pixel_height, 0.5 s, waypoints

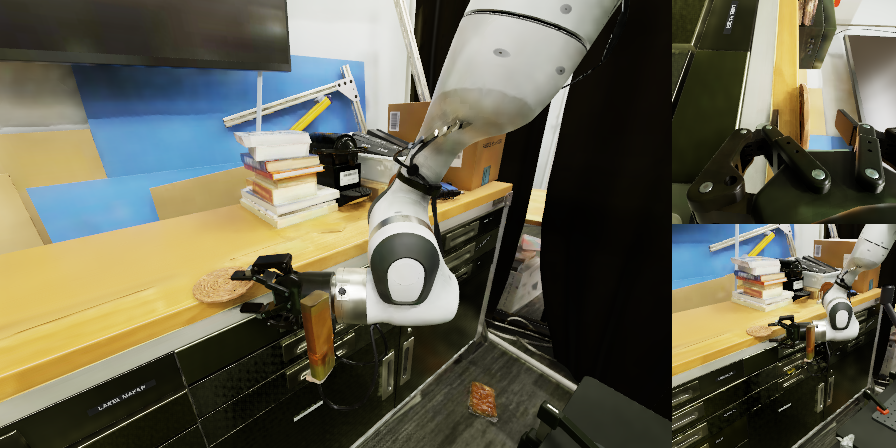R -174 278 380, -99 2 13, -3 -100 -1, 65. Camera 626, -2 38 92, 100 4 0

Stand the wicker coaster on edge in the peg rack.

R237288351499504503490
